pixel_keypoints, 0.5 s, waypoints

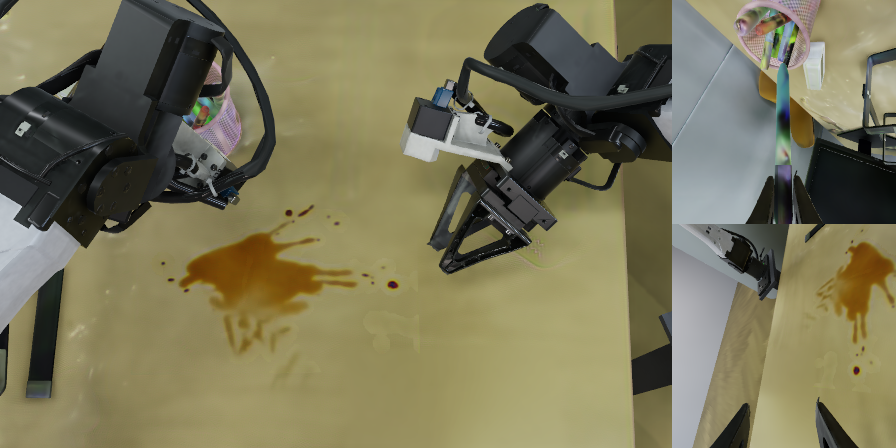R 101 22 763, -67 69 27, -5 -40 91, 45. L -187 -115 705, -30 -39 87, -62 77 14, 12. Camera 873, -8 -27 -96

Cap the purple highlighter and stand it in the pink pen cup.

R709394500618561498605512503 L292351522266308515280281519
